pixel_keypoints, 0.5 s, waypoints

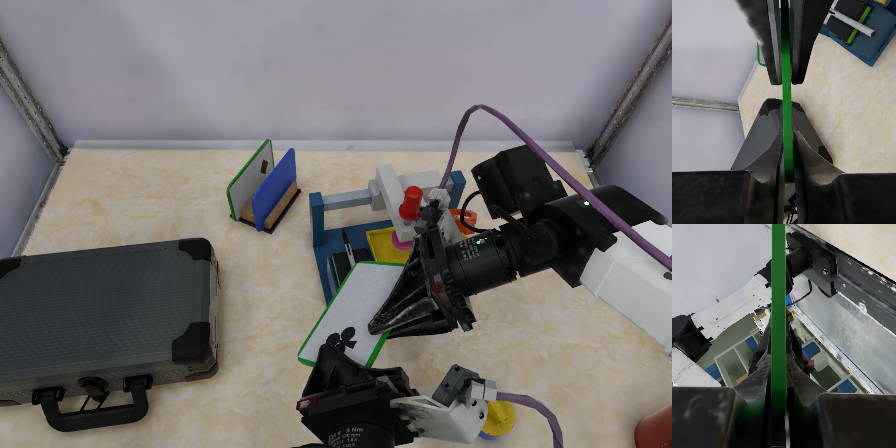R 48 105 497, -87 37 31, 49 71 51, 4. L -2 139 496, 7 -60 80, 48 72 50, 4. Camera 719, 2 -61 -79

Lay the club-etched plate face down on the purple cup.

R655592500541639504549655500 L489862499508712510488676488
